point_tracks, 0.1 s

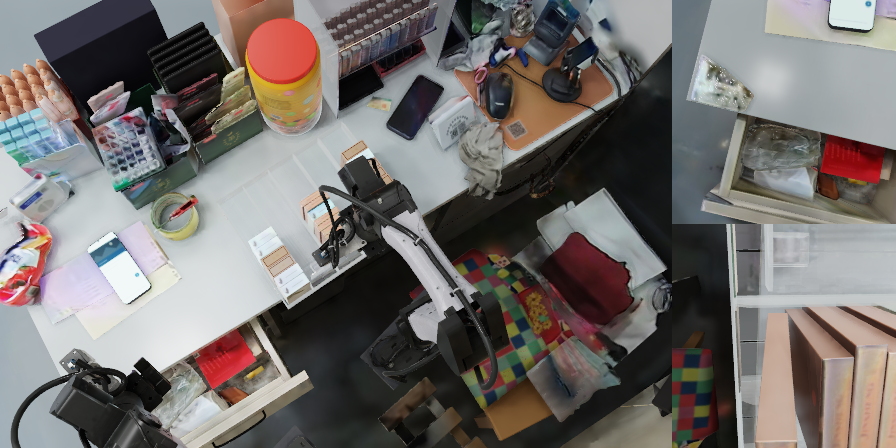R 40 28 1355, -22 26 94, -57 -82 10, 12. L -340 266 1112, -33 -9 94, 71 -68 18, 92. Camera 1442, 1 -27 -96
0: (373.4, 222.1, 1.242)
1: (361.3, 245.5, 1.353)
2: (351.8, 231.7, 1.356)
10: (124.0, 418.5, 0.999)
11: (147.5, 366.8, 1.122)
12: (93.3, 418.0, 1.102)

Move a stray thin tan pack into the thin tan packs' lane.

0: (372.2, 230.8, 1.246)
1: (363.5, 249.2, 1.360)
2: (357.8, 240.6, 1.363)
10: (124.0, 418.5, 0.999)
11: (147.4, 366.7, 1.122)
12: (93.3, 418.0, 1.102)
